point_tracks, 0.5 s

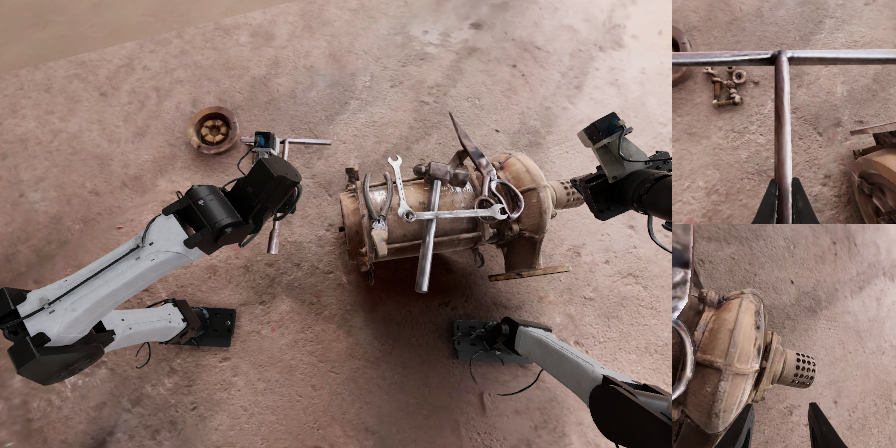R 447 -83 490, 13 -34 93, 84 -47 -29, 41. L -119 -88 602, 10 -42 90, 99 7 -8, 11. Camera 774, -2 -25 -97
0: (653.3, 192.6, 0.378)
1: (571.2, 185.7, 0.498)
2: (609.1, 167.9, 0.481)
10: (261.8, 202.4, 0.493)
11: (288.0, 183.7, 0.600)
12: (274.0, 182.9, 0.603)

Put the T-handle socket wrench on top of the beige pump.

0: (653.2, 192.7, 0.378)
1: (571.1, 185.8, 0.499)
2: (609.2, 167.9, 0.481)
10: (279.9, 192.6, 0.445)
11: (317.2, 171.3, 0.540)
12: (308.0, 168.3, 0.544)
